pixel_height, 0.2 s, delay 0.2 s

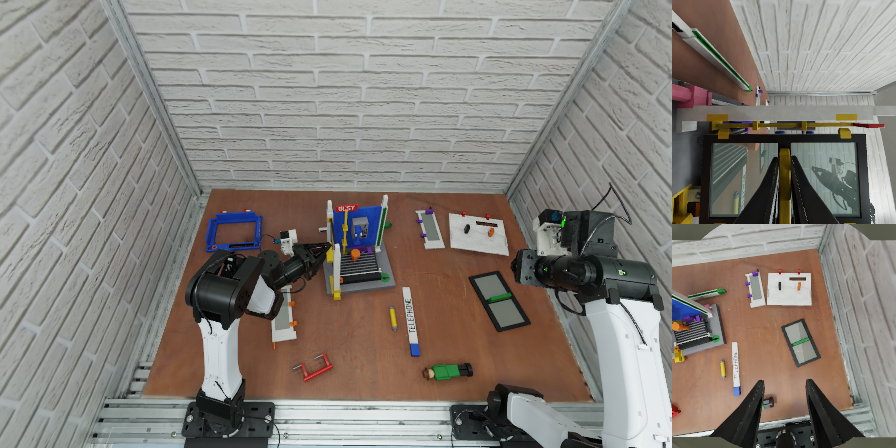R 411 606 366, 8 83 56, 99 1 -15, 42. L -21 767 523, 80 0 60, 0 -100 0, 10. Camera 897, 1 78 62, 100 -1 0

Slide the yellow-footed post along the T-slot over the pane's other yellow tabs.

R527267291500500500501 L326248128500500501490
